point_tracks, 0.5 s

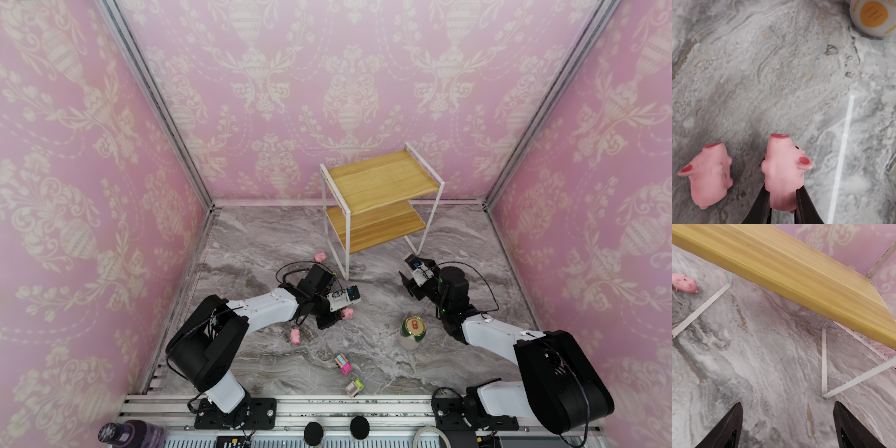R 228 133 896, -38 -42 82, 77 -64 2, 66. L 14 276 891, 57 43 70, 24 72 -64, 16. Camera 906, -1 -63 -77
0: (436.5, 291.6, 0.797)
1: (399.9, 276.6, 0.895)
2: (421.4, 258.5, 0.897)
10: (316.2, 305.2, 0.807)
11: (342.1, 320.2, 0.879)
12: (339.1, 309.1, 0.902)

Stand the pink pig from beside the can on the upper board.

0: (423.1, 294.8, 0.760)
1: (381.8, 288.2, 0.846)
2: (391.3, 260.9, 0.833)
10: (298.5, 283.3, 0.738)
11: (328.3, 305.2, 0.799)
12: (327.5, 299.0, 0.815)
